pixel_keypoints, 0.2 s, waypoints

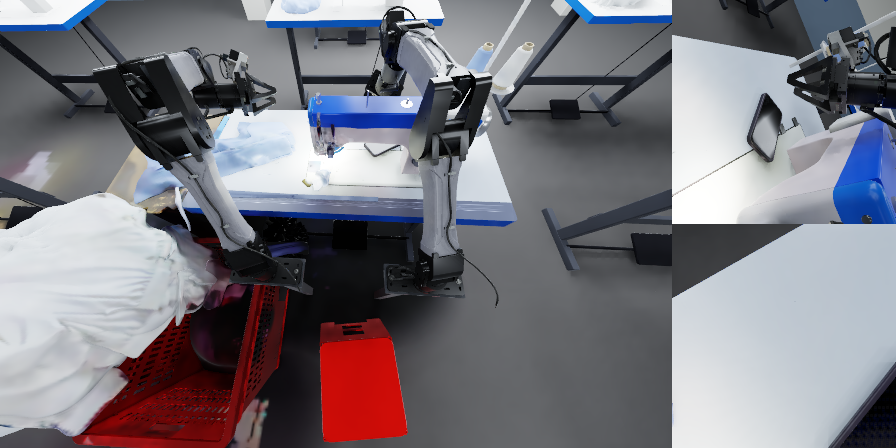R 144 -417 655, -4 -6 100, 87 49 6, 52. L -192 -382 560, 91 -24 33, 34 2 -94, 42. Camera 561, -3 -41 -91

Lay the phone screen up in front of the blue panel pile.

R547302553528329547547348541 L392310502436297492436319507
